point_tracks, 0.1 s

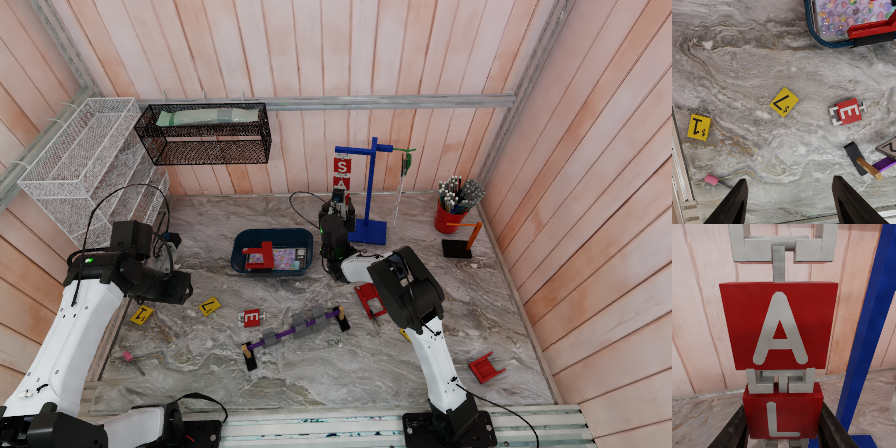R 15 -68 983, 15 -76 63, 99 12 -9, 45. L -366 151 767, 5 32 95, 99 8 -8, 60. Camera 893, 0 -64 -77
0: (335.0, 232.5, 0.908)
1: (330.3, 199.6, 0.986)
2: (352.3, 202.1, 0.980)
10: (145.9, 282.1, 0.654)
11: (193.2, 291.7, 0.764)
12: (160.0, 288.4, 0.770)

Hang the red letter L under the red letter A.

0: (335.7, 233.0, 0.909)
1: (331.6, 200.3, 0.988)
2: (351.8, 202.5, 0.982)
10: (146.0, 282.1, 0.654)
11: (193.5, 291.8, 0.764)
12: (159.9, 288.5, 0.771)
